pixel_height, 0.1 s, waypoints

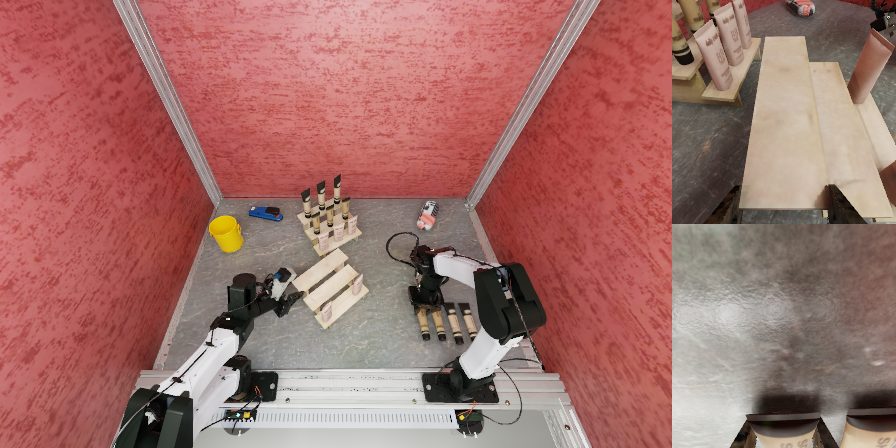R 293 879 337, -1 97 -24, 100 0 -4, 34. L -115 776 371, 68 43 59, 65 0 -76, 51. Camera 894, 1 78 63, 100 -1 0

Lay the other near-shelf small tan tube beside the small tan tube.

R421312017500500500513 L296288118500500500492
